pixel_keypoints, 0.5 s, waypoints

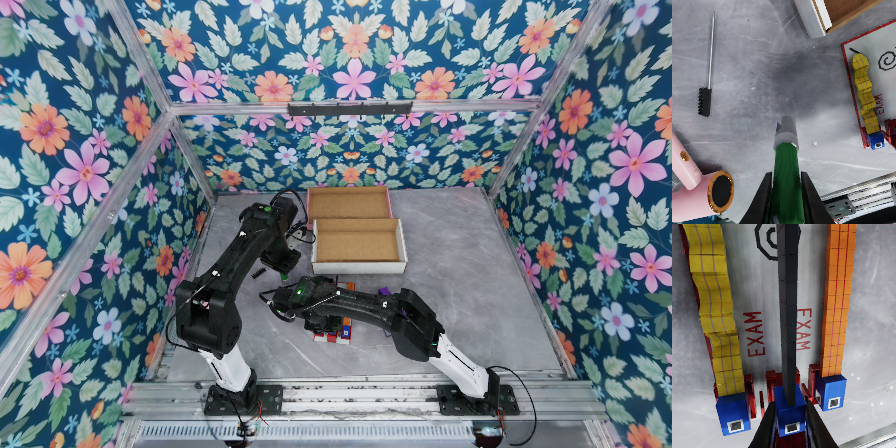R -13 296 864, 26 52 82, 96 -6 -27, 21. L -153 132 857, 2 61 79, 87 39 -32, 20. Camera 910, -2 -61 -79

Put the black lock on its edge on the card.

R483637512492652508499653514 L440535499450570503445565496
